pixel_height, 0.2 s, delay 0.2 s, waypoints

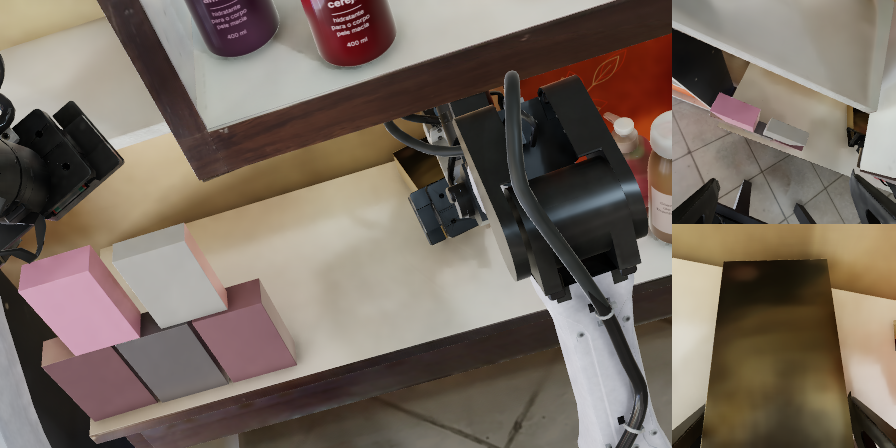R -75 828 753, -26 73 63, 93 1 37, 91. L -369 467 510, -17 77 62, 85 -21 49, 91. Camera 850, -20 73 66, 96 27 0

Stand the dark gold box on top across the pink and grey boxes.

R455189030503499501501 L056196383501501500501
